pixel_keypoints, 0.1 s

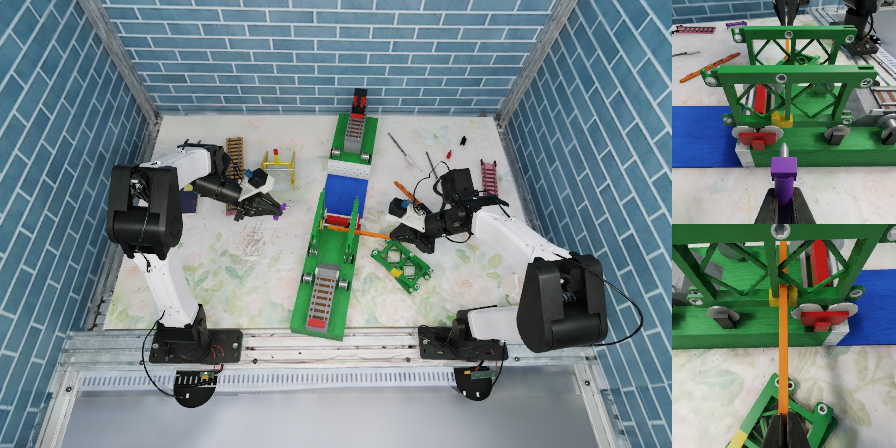R 143 29 877, -73 23 65, 19 -84 51, 5. L -141 -34 882, 90 34 27, -17 85 -49, 9. Camera 890, 2 -49 -87

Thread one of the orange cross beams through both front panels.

R601499501556519505557510500 L394452500442484503444474497
